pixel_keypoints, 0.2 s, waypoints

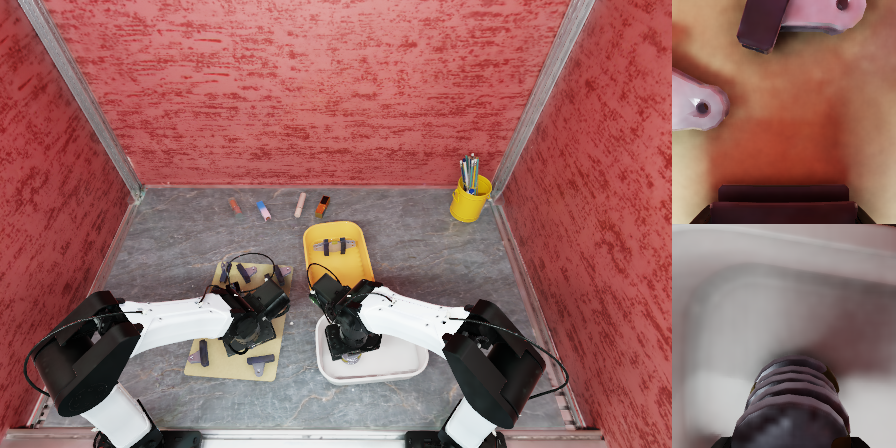R 32 277 851, -3 57 82, 97 -19 17, 50. L -203 266 901, -13 39 91, 91 -31 26, 58. Camera 888, 0 -63 -77

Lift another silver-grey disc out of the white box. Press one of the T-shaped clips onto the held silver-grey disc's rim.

R518642464498676469525664471 L407646465423652464407662478
